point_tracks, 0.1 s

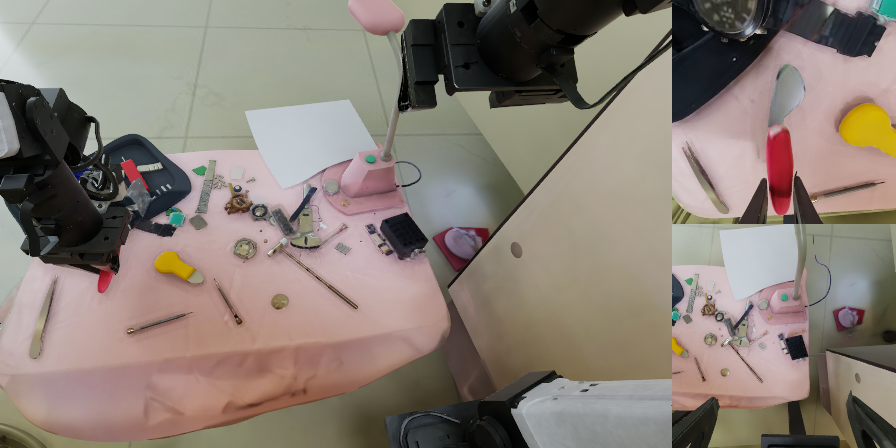R 111 -119 361, -17 11 98, 98 -10 18, 92. L -315 57 516, -9 59 80, 99 1 10, 16. Camera 531, 10 -57 -81
0: (542.0, 17.6, 0.243)
1: (397.4, 101.2, 0.350)
2: (505.7, 96.4, 0.371)
10: (62.1, 211.2, 0.420)
11: (119.1, 265.8, 0.518)
12: (90.9, 265.8, 0.514)

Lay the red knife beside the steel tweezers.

0: (542.0, 17.5, 0.243)
1: (397.4, 101.0, 0.350)
2: (505.7, 96.3, 0.371)
10: (18.2, 235.1, 0.388)
11: (81.8, 286.7, 0.487)
12: (64.9, 287.7, 0.484)
